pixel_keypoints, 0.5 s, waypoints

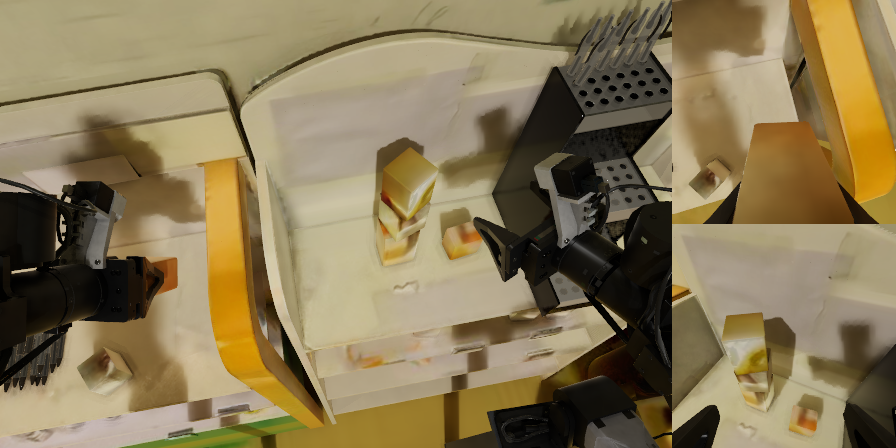R 219 -22 552, -48 -55 69, 85 -49 19, 91. L -248 68 549, 17 -2 99, 99 0 -17, 51. Camera 777, -5 -48 -88

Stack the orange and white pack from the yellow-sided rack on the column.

R764587525647526517716463518 L315538432400456407365444404
